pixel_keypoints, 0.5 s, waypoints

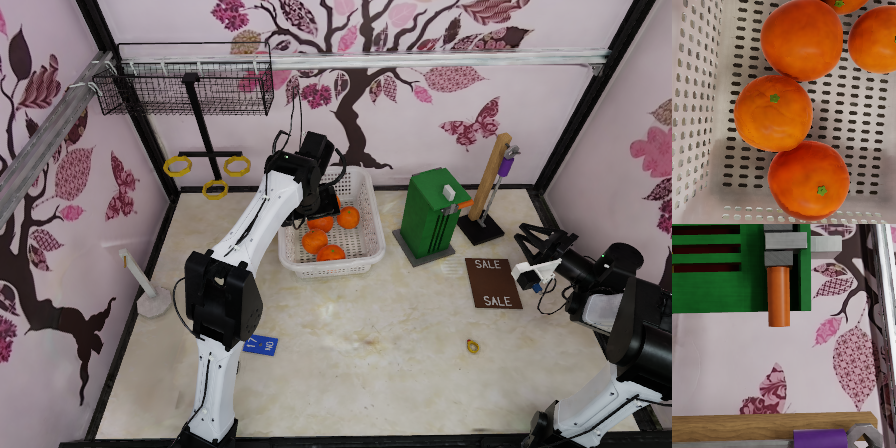R 412 21 855, -65 -58 50, -1 -64 -77, 34. L -59 -22 896, 2 27 96, 97 -22 4, 84. Camera 873, -1 -65 -76

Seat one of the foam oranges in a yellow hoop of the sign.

R738566500682525500691503500 L475499651499510633459524634
